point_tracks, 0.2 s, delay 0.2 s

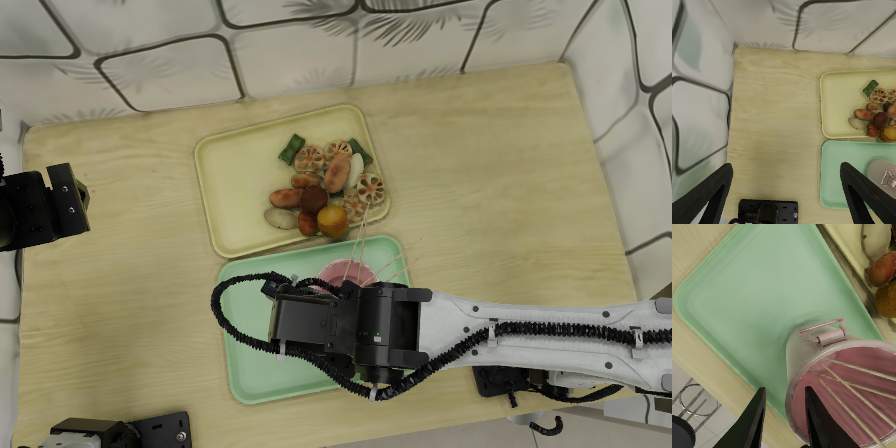R -1 140 671, -19 16 97, 48 -85 24, 35. L -321 -22 521, -11 -19 98, 97 -22 7, 94. Camera 792, 0 -28 -96
0: (355.0, 330.0, 0.555)
1: (325.3, 343.7, 0.665)
2: (344.4, 307.9, 0.677)
10: (-36.4, 225.2, 0.403)
11: (89.0, 192.4, 0.524)
12: (-19.6, 215.1, 0.517)

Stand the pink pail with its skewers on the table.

0: (353.6, 328.7, 0.559)
1: (324.9, 340.3, 0.669)
2: (342.0, 308.8, 0.681)
